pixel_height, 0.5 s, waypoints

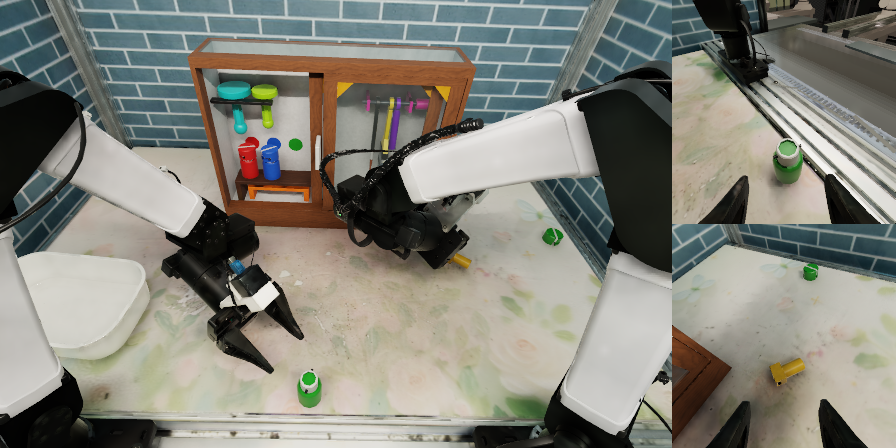R 207 405 420, 68 53 50, 53 12 -84, 48. L -60 441 228, 75 33 -57, -61 0 -79, 57. Camera 522, 2 68 74, 100 -3 0

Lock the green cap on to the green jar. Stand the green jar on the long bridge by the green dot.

R542255118490549496501 L282348080500500500501
